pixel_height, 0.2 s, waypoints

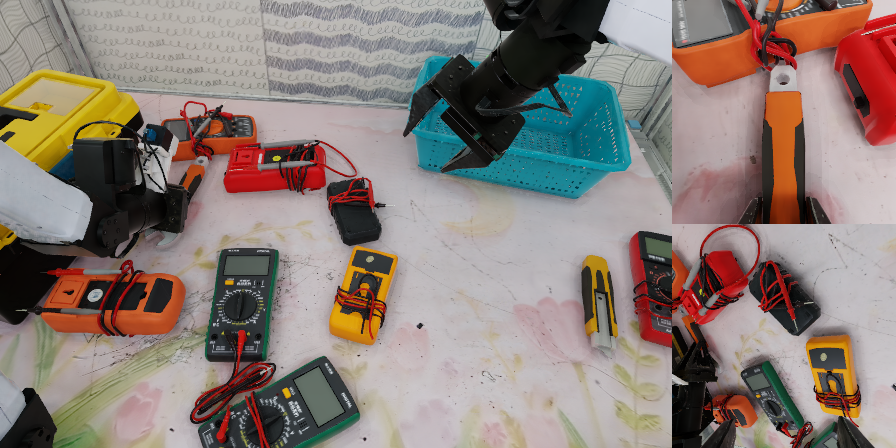R 119 343 425, -40 88 26, 72 48 -50, 59. L -251 534 519, 15 59 79, 98 3 -21, 26. Camera 560, 1 75 66, 100 -1 0

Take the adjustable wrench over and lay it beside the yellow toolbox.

R432145217500500500501 L180206013496502497525
